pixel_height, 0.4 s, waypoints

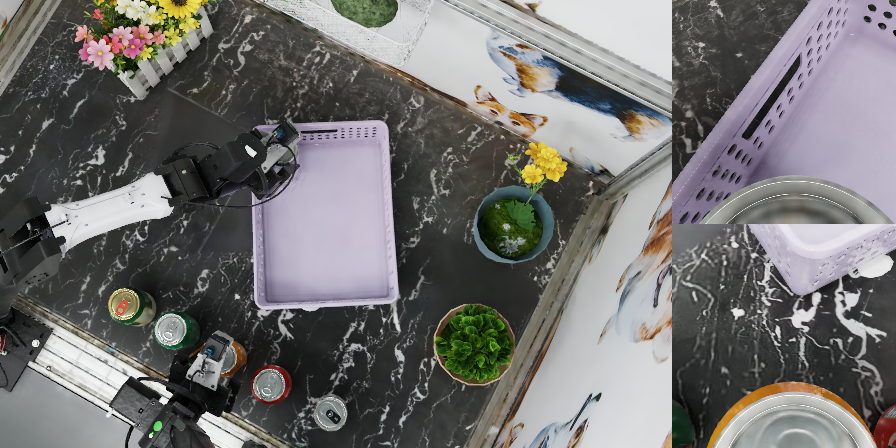R -200 1390 19, 30 73 62, 90 0 -44, 78. L -95 1378 380, 58 69 43, 59 1 -81, 57. Camera 1483, 0 98 18, 100 0 0

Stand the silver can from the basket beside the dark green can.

R227357194500500498501 L270135253503501495460
